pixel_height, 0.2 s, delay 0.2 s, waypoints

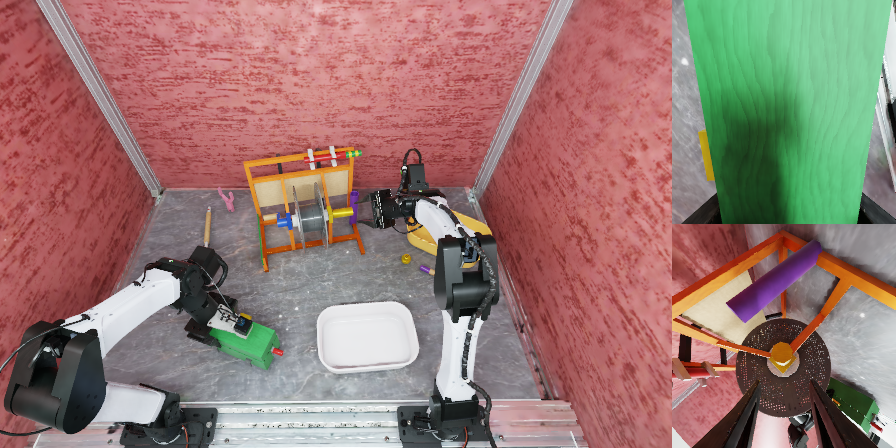R 70 721 634, -78 53 33, 16 68 -71, 49. L -271 811 324, 23 97 -8, -36 1 -93, 70. Camera 883, 0 77 63, 100 0 0

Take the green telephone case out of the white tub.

R360212161500500500501 L226333062499500500487
